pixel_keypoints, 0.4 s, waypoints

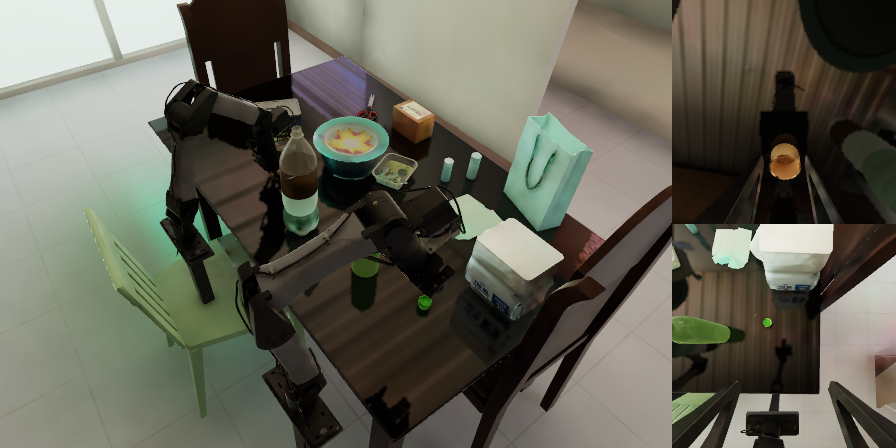R 171 94 921, 39 41 82, 60 56 -57, 92. L -207 -173 1575, 10 60 79, 76 47 -45, 45. Camera 1038, 0 -69 -72

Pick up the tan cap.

L431386501445429502434419499
